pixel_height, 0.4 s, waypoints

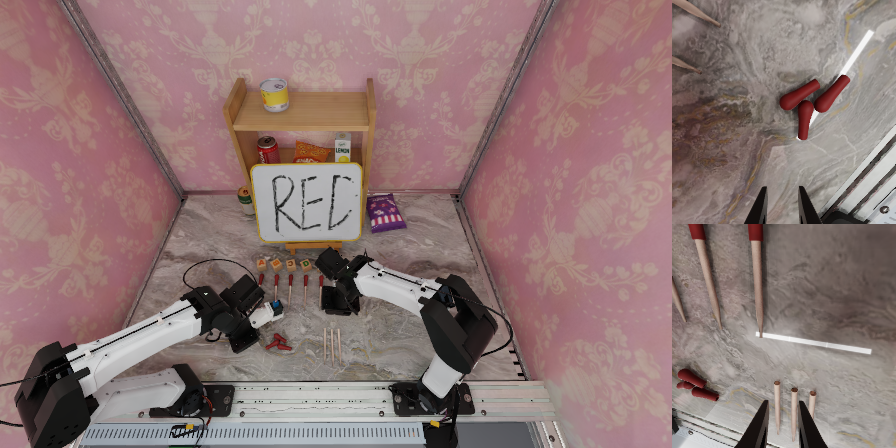R -14 812 334, -26 96 0, 96 26 2, 21. L -229 804 259, 15 99 6, 51 -3 -86, 22. Camera 874, 0 78 63, 100 1 0

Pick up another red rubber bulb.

R337329068499498506501 L263339054495501513501
